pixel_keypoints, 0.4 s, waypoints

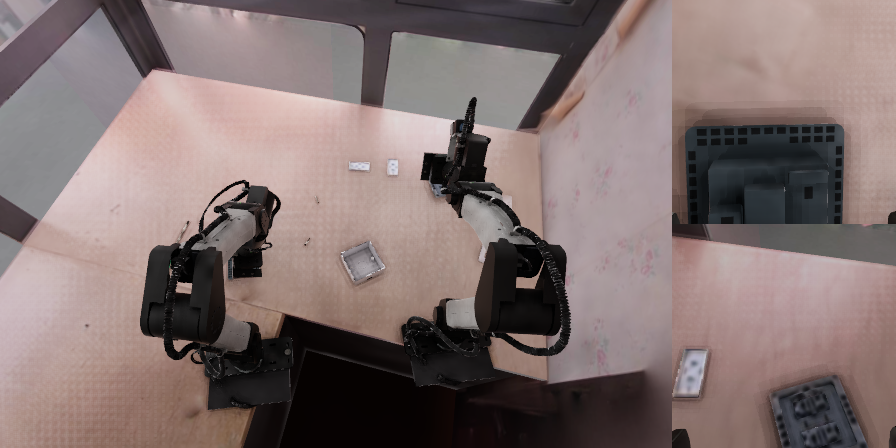R 279 -160 886, 7 -45 89, 100 5 -6, 93. L -241 84 901, -37 38 85, -15 -92 35, 94. Camera 865, -2 -48 -88

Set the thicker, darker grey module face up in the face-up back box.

R621429500586404500634407500 L419528515409524515410589503
